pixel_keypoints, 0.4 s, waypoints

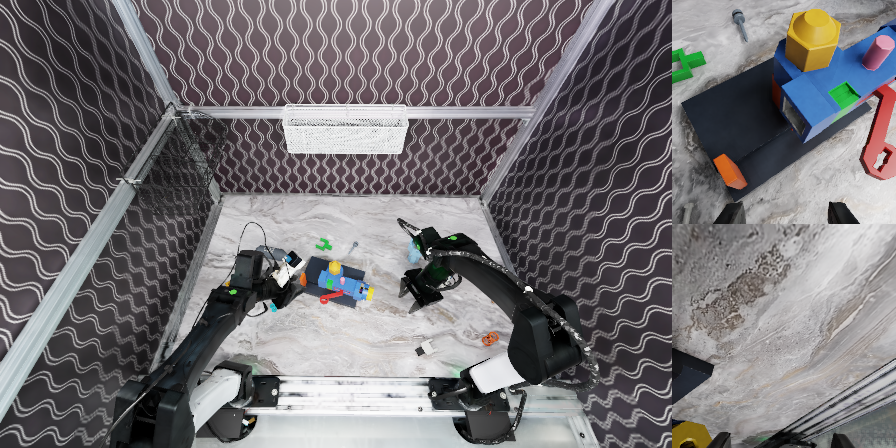R 203 222 795, -37 71 60, 42 70 -58, 47. L -112 174 811, 62 5 78, 63 56 -54, 42. Camera 890, 0 -62 -79

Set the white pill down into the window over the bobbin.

R612653460591655496608693490 L428597500469602497455578503
